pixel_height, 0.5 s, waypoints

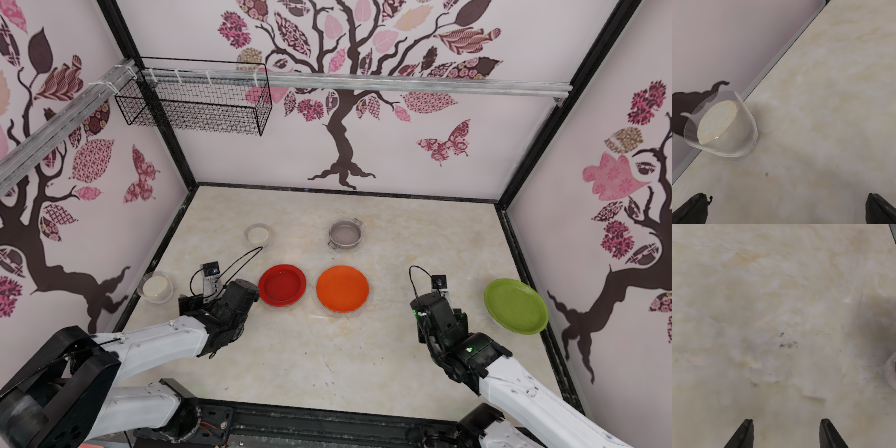R 255 694 313, 26 67 69, 96 -26 -11, 40. L -334 720 377, -63 40 67, 77 39 50, 92. Camera 805, 1 76 65, 100 -1 0

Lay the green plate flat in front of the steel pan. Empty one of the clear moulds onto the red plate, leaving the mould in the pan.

R481321132446489425501 L169290082542441480501
